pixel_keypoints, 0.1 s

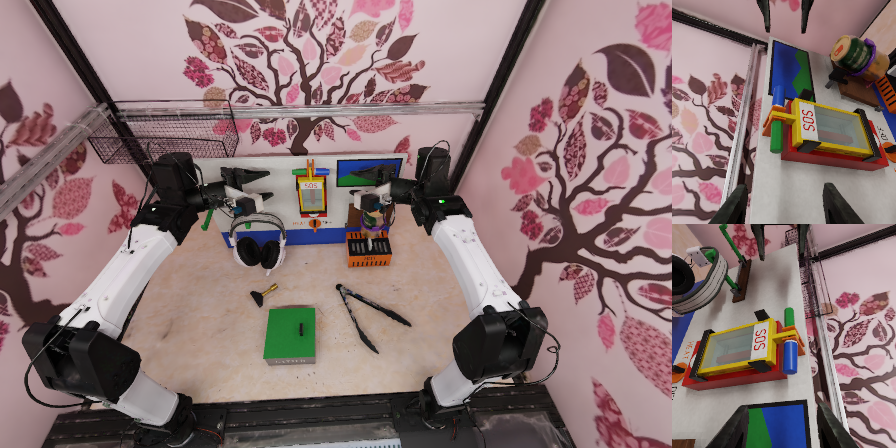R 47 -99 651, -89 -21 40, 0 -88 -47, 45. L -171 -93 646, 85 -26 46, 1 88 47, 49. Camera 817, 1 -66 -75

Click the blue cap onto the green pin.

R570453493521462495522420488 L374462482429468486425424479
